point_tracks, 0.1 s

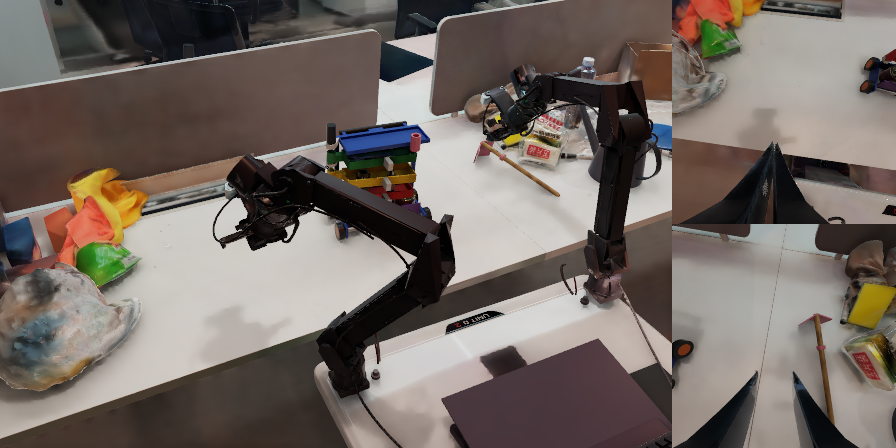R 419 -229 1594, -29 34 89, 84 -35 41, 36. L -147 33 1131, -31 37 87, 84 -33 44, 0. Camera 930, 0 -80 -60
0: (520.9, 114.4, 1.487)
1: (487.3, 140.3, 1.583)
2: (502.9, 134.1, 1.605)
10: (271.3, 217.0, 1.026)
11: (262.2, 239.7, 1.136)
12: (252.6, 243.4, 1.127)

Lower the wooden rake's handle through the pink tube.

0: (523.4, 111.5, 1.511)
1: (490.2, 139.5, 1.602)
2: (504.9, 133.0, 1.628)
10: (271.4, 217.1, 1.026)
11: (262.3, 239.9, 1.136)
12: (252.7, 243.6, 1.127)
